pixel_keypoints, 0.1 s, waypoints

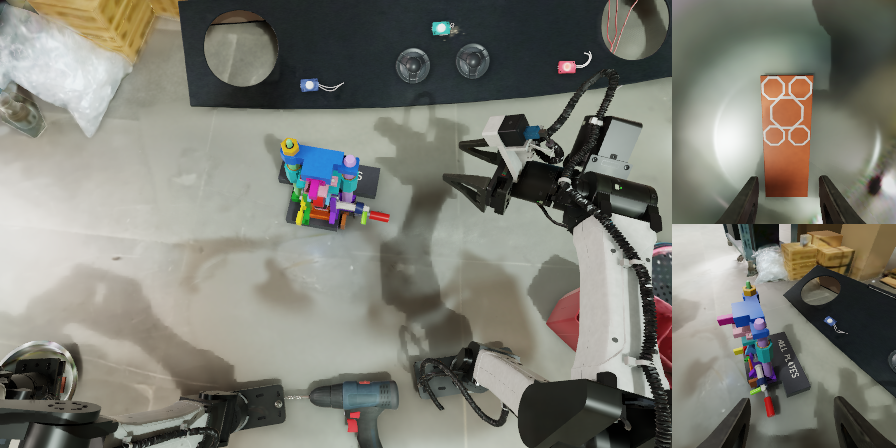R 192 -96 592, -82 -33 47, 49 -83 28, 59. L -554 318 750, -21 30 93, -4 -95 30, 43. Camera 829, 0 -31 -95

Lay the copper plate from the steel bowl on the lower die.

R704440500611440498632377501 L190750502227712503220768501
